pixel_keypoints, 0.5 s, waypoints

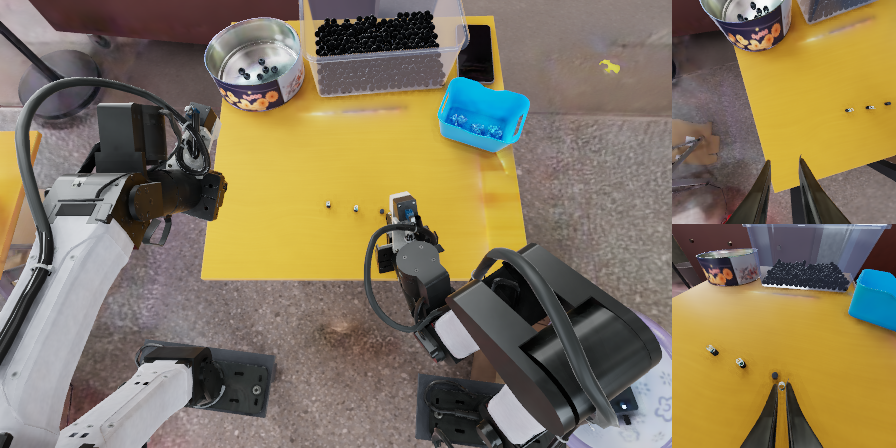R 101 -9 719, -18 -70 69, 97 -23 3, 7. L -191 -61 625, 18 -17 97, 95 27 -13, 26. Camera 713, -4 -33 -94

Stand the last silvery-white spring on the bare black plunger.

R577568496550492495561488495 L334453500391447500367437499
